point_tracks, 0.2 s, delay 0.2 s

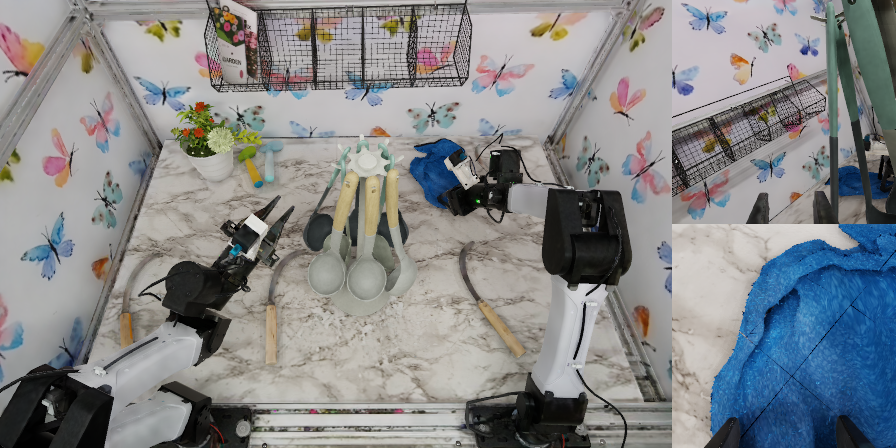R 292 -77 1030, -42 -9 90, 82 -46 34, 55. L -91 -30 665, 60 -79 12, 79 61 2, 22. Camera 835, -2 -56 -83
0: (484.7, 195.2, 0.921)
1: (438.8, 200.6, 1.017)
2: (460.0, 188.1, 1.043)
10: (235.4, 263.9, 0.650)
11: (291.1, 213.8, 0.665)
12: (271.0, 198.4, 0.664)

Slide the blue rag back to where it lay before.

0: (481.2, 194.9, 0.930)
1: (439.0, 194.2, 1.033)
2: (463.0, 183.6, 1.049)
10: (235.4, 264.0, 0.650)
11: (291.3, 214.0, 0.665)
12: (270.7, 198.3, 0.664)
